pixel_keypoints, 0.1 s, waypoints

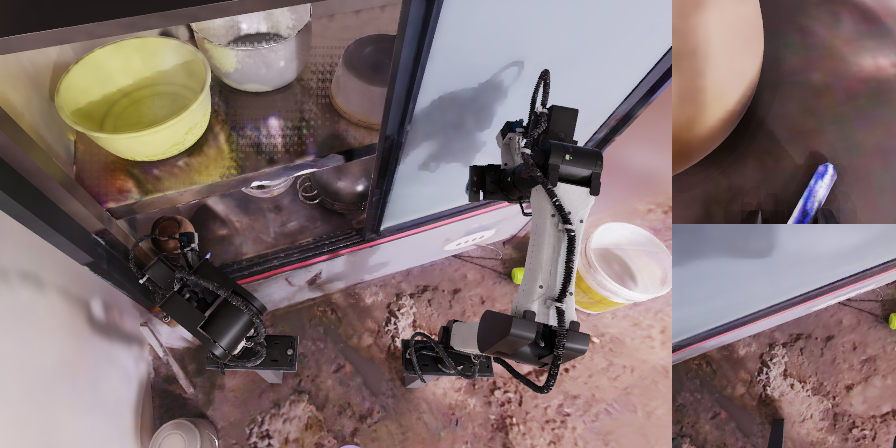R 317 -70 742, -1 4 100, 100 4 1, 94. L -354 102 965, -13 -32 94, 99 -12 10, 25. Camera 909, 2 -49 -87

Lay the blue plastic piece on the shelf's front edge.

R686435500 L357594504374563505362566506
